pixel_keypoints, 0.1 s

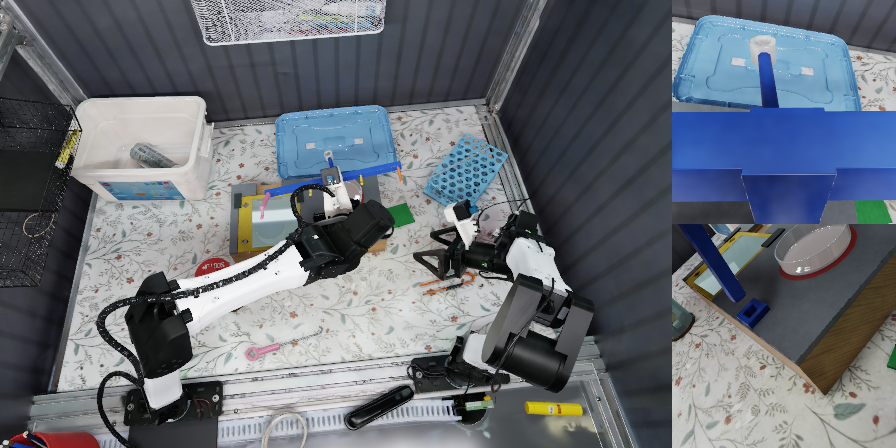R 200 47 871, -83 -16 53, 54 -42 73, 93. L 13 -45 824, 0 -55 84, 97 -19 -13, 14. Camera 923, -2 -46 -89

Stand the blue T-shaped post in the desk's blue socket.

R647549500581551500600515500 L507523514511473514501476512
